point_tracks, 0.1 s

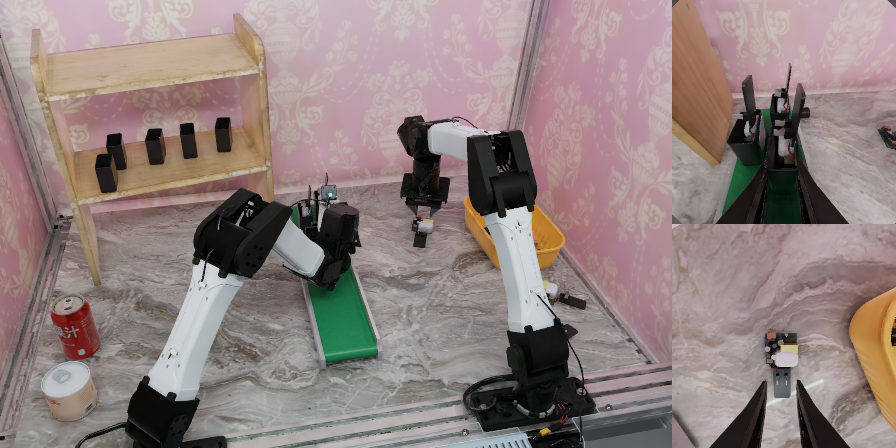R 202 -31 1398, 8 59 80, 97 13 -19, 31. L -20 4 1327, -10 -35 93, 99 -6 9, 28. Camera 852, 0 -81 -58
0: (425.9, 176.5, 1.302)
1: (412.7, 209.3, 1.403)
2: (435.2, 212.0, 1.393)
10: (332.3, 247.3, 1.215)
11: (338.0, 225.4, 1.329)
12: (316.0, 226.7, 1.325)

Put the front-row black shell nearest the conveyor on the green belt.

0: (425.9, 176.5, 1.302)
1: (405.6, 208.4, 1.406)
2: (442.5, 212.9, 1.390)
10: (332.5, 247.0, 1.215)
11: (342.2, 225.4, 1.330)
12: (311.9, 227.1, 1.325)
